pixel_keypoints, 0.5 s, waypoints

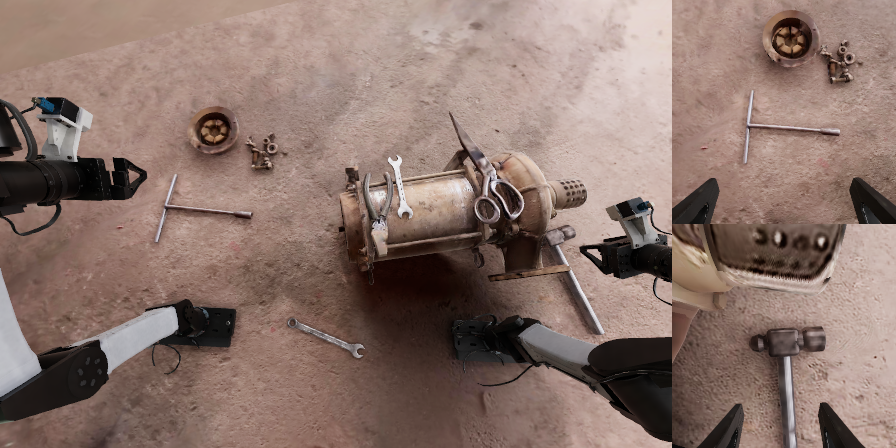R 584 51 620, -7 -14 99, 96 -26 3, 56. L -404 -91 509, 4 -24 97, 100 4 -3, 95. Camera 774, -2 -25 -97

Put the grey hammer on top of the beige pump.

R799564611725545584755529589 L213435500
